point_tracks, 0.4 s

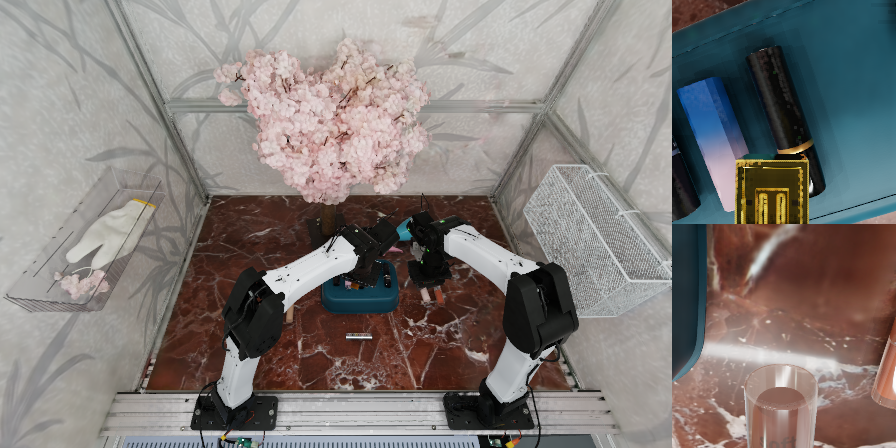R 246 176 873, 1 66 76, 99 -11 9, 19. L 60 145 847, 3 40 92, 94 30 -16, 22. Camera 889, 0 -63 -77
0: (432.4, 262.2, 0.783)
1: (416.1, 286.8, 0.872)
2: (429.3, 285.1, 0.875)
10: (360.0, 264.9, 0.737)
11: (365.2, 279.3, 0.844)
12: (350.8, 274.3, 0.850)

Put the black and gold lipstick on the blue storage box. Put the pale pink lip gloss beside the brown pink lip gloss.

0: (437.7, 267.1, 0.840)
1: (422.4, 288.6, 0.931)
2: (433.4, 288.5, 0.932)
10: (379.6, 267.1, 0.773)
11: (380.3, 270.8, 0.889)
12: (367.3, 270.6, 0.889)
